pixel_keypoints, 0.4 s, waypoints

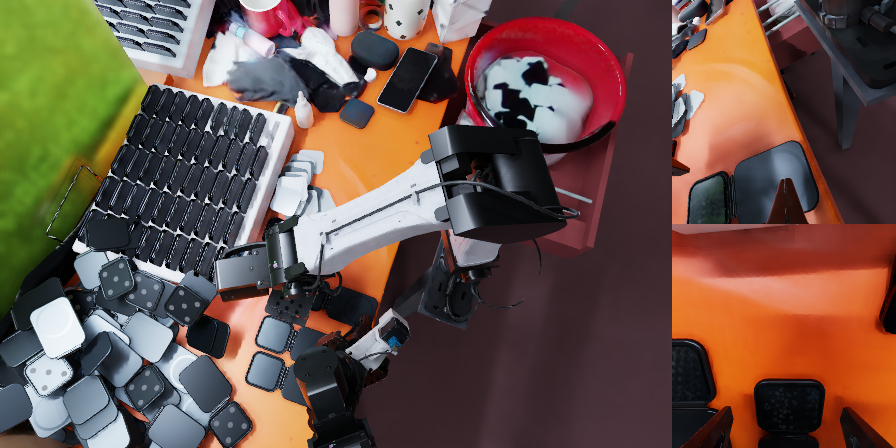R -59 109 742, -4 29 96, 36 -89 28, 77. L 45 160 719, 28 -55 78, 74 64 19, 0. Camera 770, 0 -29 -96

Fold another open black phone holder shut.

R464576499459638499480553500 L508735502530650502522639502
